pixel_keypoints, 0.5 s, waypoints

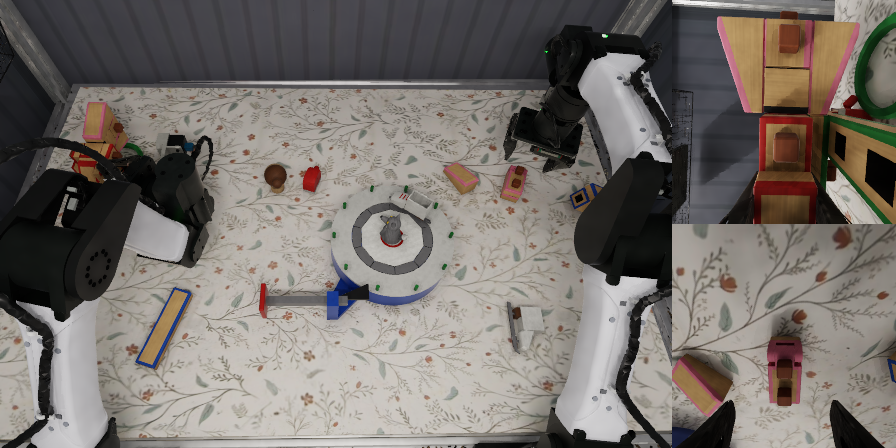R 343 -115 793, 0 42 91, 93 34 -16, 67. L -385 -89 747, -91 -36 20, 0 49 87, 31. Camera 709, 2 -49 -87

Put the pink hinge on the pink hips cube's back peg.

R703373581657425565699445566 L332459500276427482271416519
